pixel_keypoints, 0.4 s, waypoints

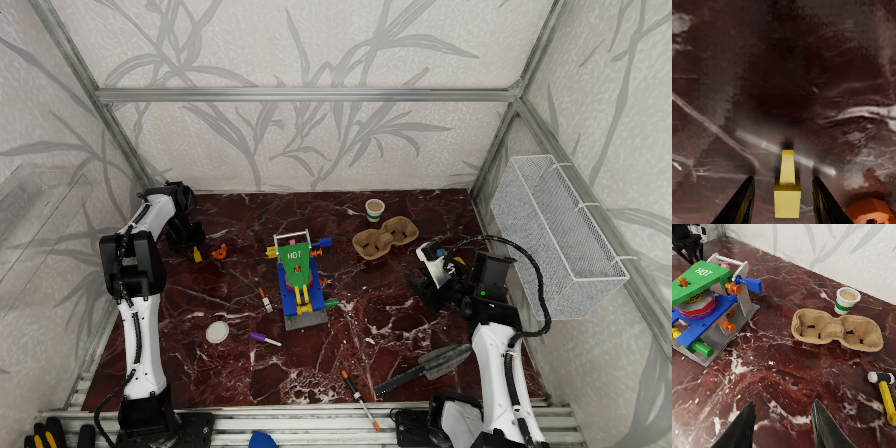R 188 121 791, -55 -20 81, 77 -50 39, 43. L -441 86 1058, 0 64 77, 89 -35 30, 42. Camera 892, 0 -63 -78

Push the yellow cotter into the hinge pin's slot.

R623606500570591498590565502 L346506500368537499351547502
